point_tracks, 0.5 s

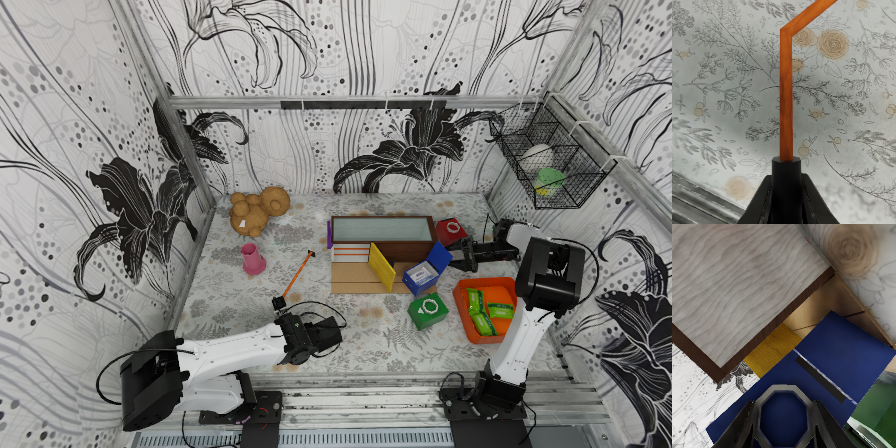R 342 101 958, -86 16 49, 22 97 9, 42. L -122 308 823, -22 22 95, 91 -31 28, 17. Camera 908, 0 -64 -77
0: (487.2, 252.1, 0.899)
1: (443.2, 246.8, 0.955)
2: (447.0, 265.7, 0.960)
10: (294.7, 345.1, 0.709)
11: (297.0, 335.4, 0.828)
12: (284.1, 341.1, 0.818)

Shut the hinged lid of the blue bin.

0: (485.0, 250.2, 0.886)
1: (441.7, 246.8, 0.957)
2: (447.0, 263.6, 0.965)
10: (294.8, 345.1, 0.709)
11: (294.2, 336.7, 0.826)
12: (287.1, 339.8, 0.820)
